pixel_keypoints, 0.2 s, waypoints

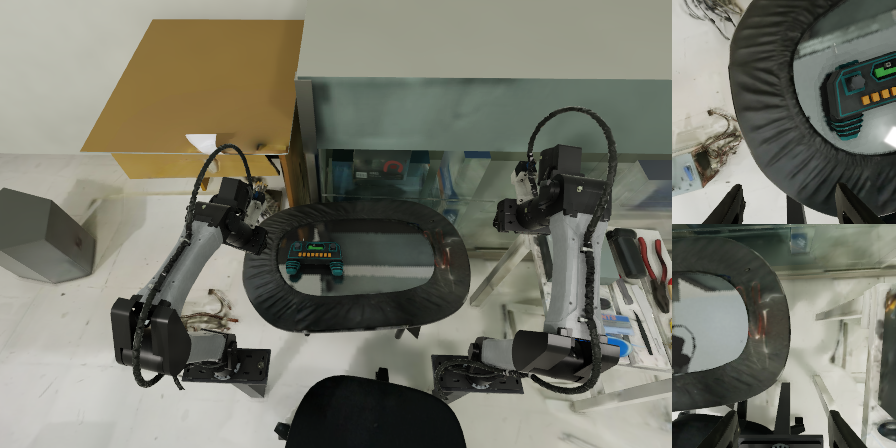R 379 -1 808, 1 17 98, 100 7 -2, 55. L -212 46 951, 12 24 96, 94 28 -19, 59. Camera 977, -2 -54 -84

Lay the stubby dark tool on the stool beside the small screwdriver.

R701479508655496508693499504 L400512500433534499403520501
